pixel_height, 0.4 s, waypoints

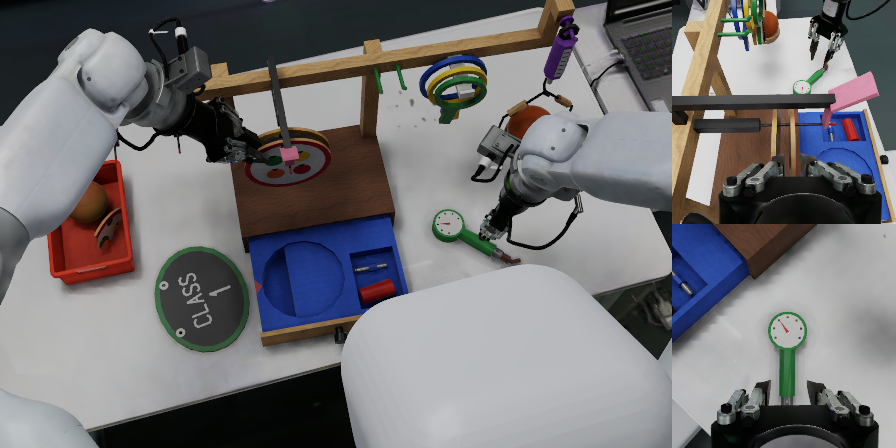R 251 1238 595, -14 99 9, 55 0 84, 40. L -104 1042 619, 57 82 11, 19 0 -98, 18. Camera 1314, 0 90 44, 100 0 0

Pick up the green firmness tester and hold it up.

R477240018501499501501 L264155272500500500501
